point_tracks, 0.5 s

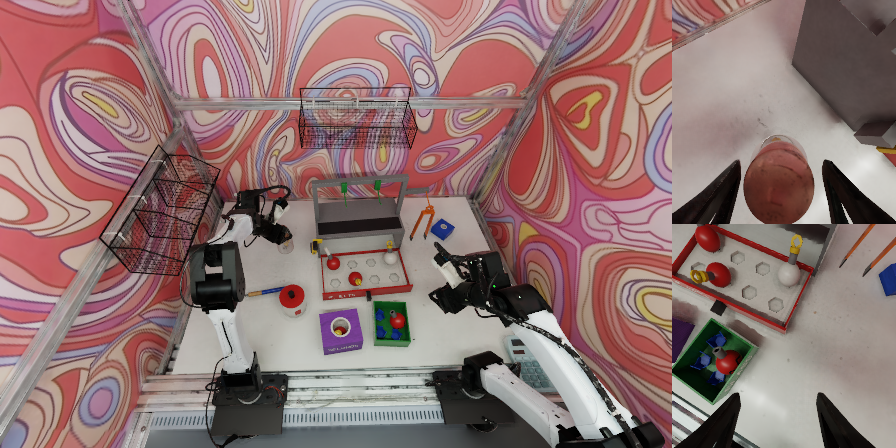R 297 188 774, -28 16 95, 86 -40 32, 64. L -199 29 1005, 40 16 90, 81 40 -43, 71. Camera 891, -1 -64 -77
0: (473.1, 294.4, 0.660)
1: (430.1, 297.9, 0.761)
2: (452.0, 283.8, 0.788)
10: (260.5, 226.9, 0.897)
11: (290.9, 237.3, 0.985)
12: (273.0, 226.9, 1.025)

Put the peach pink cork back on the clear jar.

0: (473.1, 294.5, 0.660)
1: (429.9, 298.0, 0.761)
2: (452.0, 283.7, 0.788)
10: (260.0, 226.3, 0.895)
11: (290.7, 236.5, 0.983)
12: (272.4, 226.1, 1.023)
